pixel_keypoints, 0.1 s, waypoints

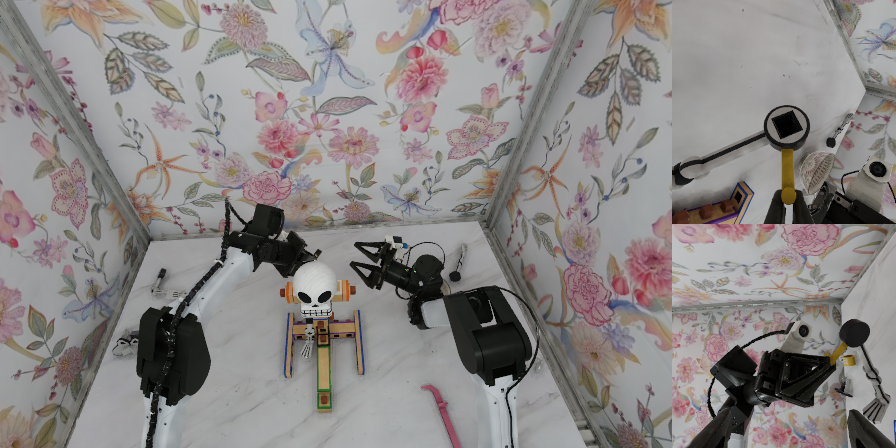R 52 80 887, -88 -39 26, -12 72 69, 71. L -64 91 923, 62 20 76, 52 -83 -21, 7. Camera 866, -2 -70 -72

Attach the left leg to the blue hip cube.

R563575506524525501518562508 L443532465484534455481544455
